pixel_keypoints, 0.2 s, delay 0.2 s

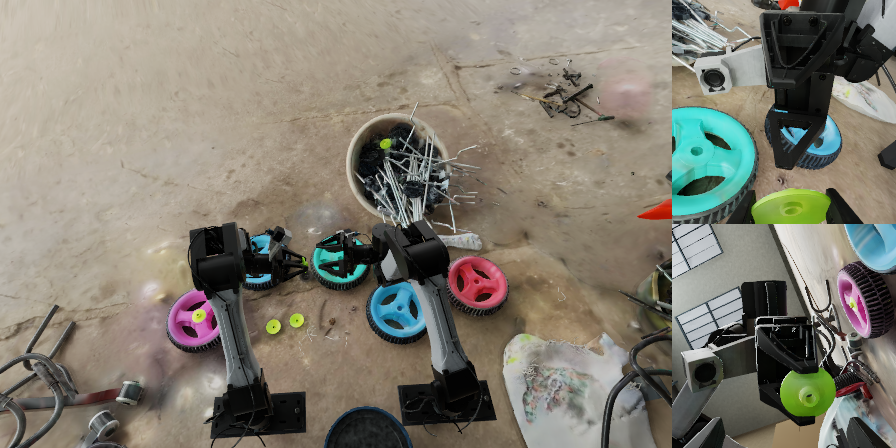R -41 91 1066, -100 4 4, 6 84 53, 73. L -94 113 1065, 97 3 26, 20 52 -83, 42. Camera 1160, -1 -56 -83

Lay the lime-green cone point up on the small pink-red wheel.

R527548505484530501486573505 L424557495470564495467547489
